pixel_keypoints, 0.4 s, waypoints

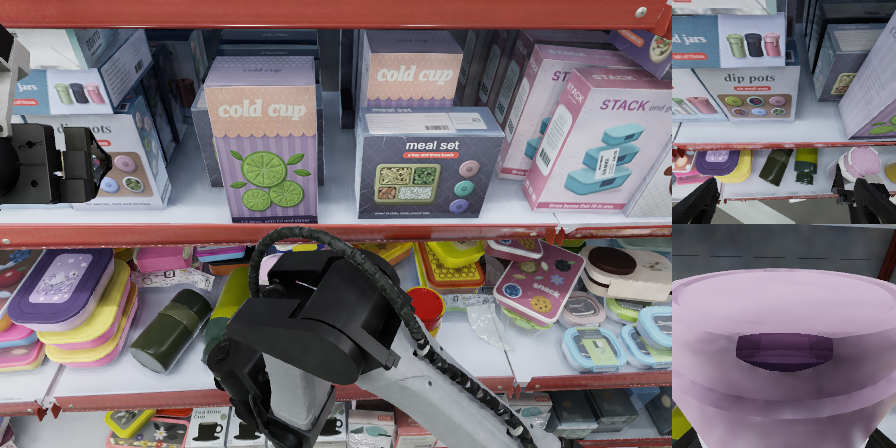R -90 139 700, 8 -58 81, 100 3 -7, 81. L -282 -62 417, -2 -16 99, 100 0 2, 93. Camera 757, 1 -73 -68

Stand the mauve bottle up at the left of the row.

R429716508423618499471626503 L127413500
